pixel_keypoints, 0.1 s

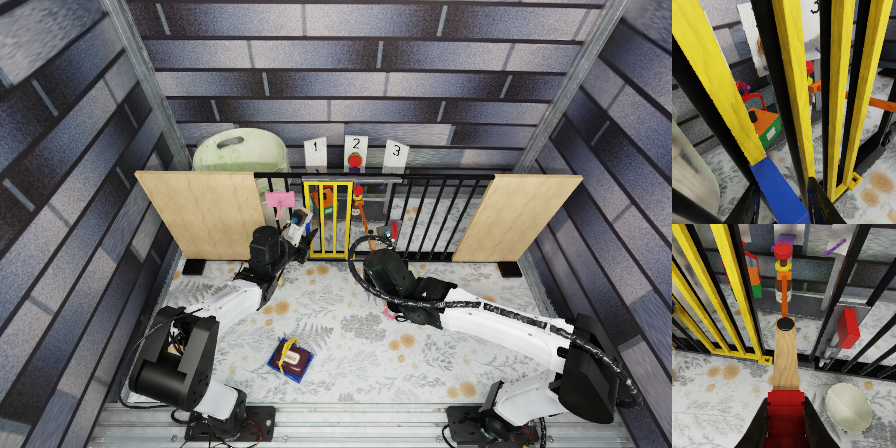R 103 82 810, -13 -36 92, 99 -11 10, 23. L -72 12 877, 51 -51 70, 82 54 -20, 34. Camera 886, 1 -64 -77

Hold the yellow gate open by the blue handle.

R549581504532544504540543502 L442547494475514499462501494
